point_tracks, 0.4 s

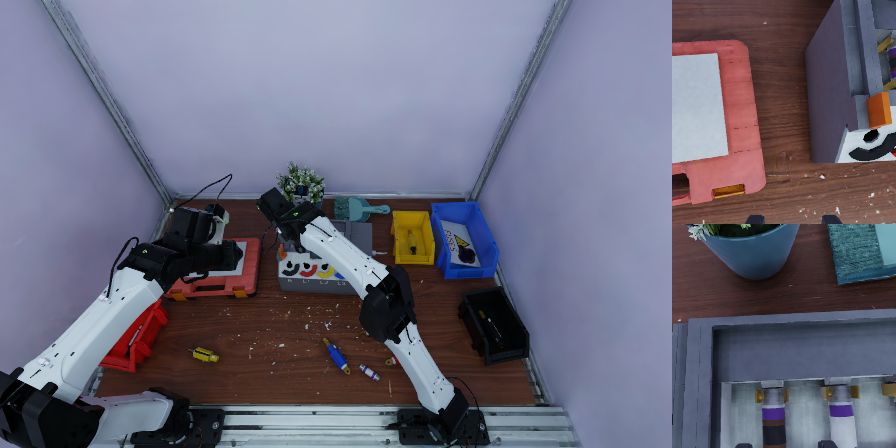R -90 17 890, 6 0 100, 99 10 -6, 30. L -250 73 782, 23 3 97, 97 -5 -23, 26. Camera 877, -1 -64 -77
0: (295.9, 231.0, 0.770)
1: (295.1, 229.3, 0.892)
2: (312.7, 231.1, 0.888)
10: (203.0, 257.5, 0.665)
11: (242.6, 253.7, 0.777)
12: (225.6, 254.2, 0.787)

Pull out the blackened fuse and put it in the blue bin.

0: (295.5, 235.9, 0.809)
1: (294.9, 235.2, 0.930)
2: (311.8, 236.4, 0.927)
10: (203.0, 257.5, 0.665)
11: (242.6, 253.8, 0.777)
12: (225.6, 254.2, 0.787)
